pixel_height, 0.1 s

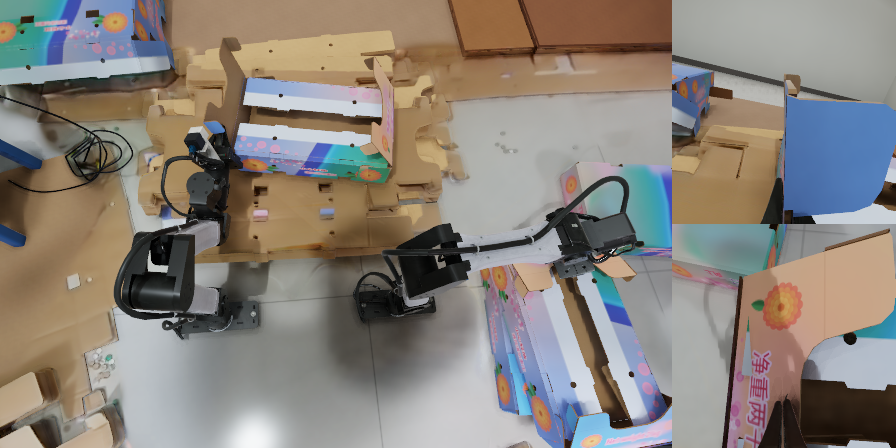R 540 797 238, 55 83 12, 19 1 -98, 0. L -253 772 537, 3 -15 99, 97 -25 -6, 3. Camera 1017, 3 93 36, 100 -3 0

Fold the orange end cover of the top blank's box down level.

R564260207498502501500 L221130245500500500497
